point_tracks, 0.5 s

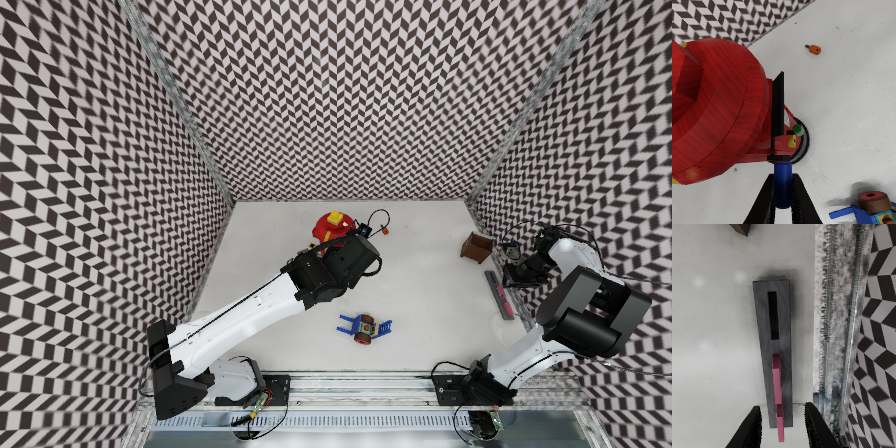R 577 201 761, 4 61 79, 100 -1 -5, 32. L 28 90 623, 17 -11 98, 85 52 -9, 12. Camera 797, -1 -63 -78
0: (533.4, 268.0, 0.666)
1: (502.2, 284.7, 0.762)
2: (518.4, 284.8, 0.760)
10: (339.1, 271.0, 0.505)
11: (351.2, 260.3, 0.621)
12: (341.1, 254.0, 0.624)

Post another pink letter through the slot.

0: (527.8, 272.4, 0.684)
1: (497.2, 288.5, 0.778)
2: (513.2, 288.9, 0.777)
10: (339.1, 271.0, 0.505)
11: (350.5, 259.8, 0.621)
12: (341.9, 254.4, 0.624)
